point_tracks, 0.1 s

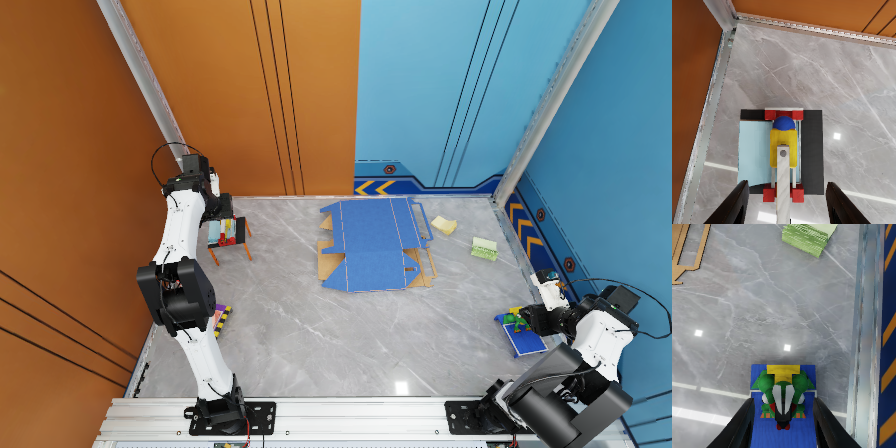R 504 225 804, -9 7 99, 98 -15 10, 45. L -341 -30 917, -7 19 98, 99 -13 10, 55. Camera 875, -1 -65 -76
0: (570.1, 322.5, 0.685)
1: (519.7, 313.1, 0.801)
2: (542.9, 308.8, 0.807)
10: (206.6, 203.4, 0.800)
11: (233.3, 212.1, 0.921)
12: (207.2, 215.5, 0.914)

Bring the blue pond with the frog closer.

0: (568.5, 324.6, 0.691)
1: (518.7, 316.0, 0.807)
2: (542.1, 312.1, 0.813)
10: (206.6, 203.4, 0.800)
11: (233.4, 212.2, 0.921)
12: (207.1, 215.6, 0.914)
